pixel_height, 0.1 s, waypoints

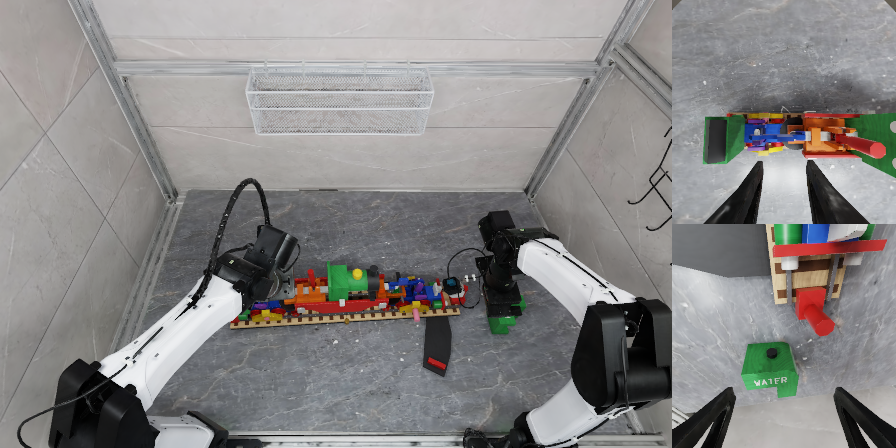R 369 780 436, 18 98 13, -2 -13 99, 93. L -128 714 425, 0 86 51, 100 -5 8, 41. Camera 888, 1 77 64, 100 -1 0

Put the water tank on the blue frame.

R502302101488501494501 L274284174499499499501
